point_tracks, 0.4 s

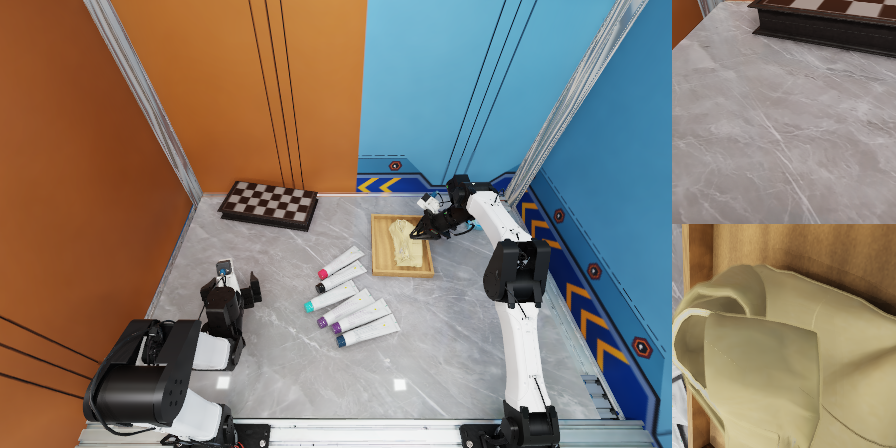R 243 36 934, -65 43 63, 76 35 55, 9. L -281 151 824, -23 -49 84, 97 -12 19, 96. Camera 797, -1 -64 -77
0: (448.5, 218.5, 0.858)
1: (411.4, 234.0, 0.926)
2: (417.3, 237.1, 0.942)
10: (230.7, 311.1, 0.724)
11: (255.2, 275.6, 0.836)
12: (211.4, 282.2, 0.813)

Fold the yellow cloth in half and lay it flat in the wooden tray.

0: (450.1, 220.5, 0.866)
1: (414.3, 236.5, 0.936)
2: (418.2, 238.5, 0.947)
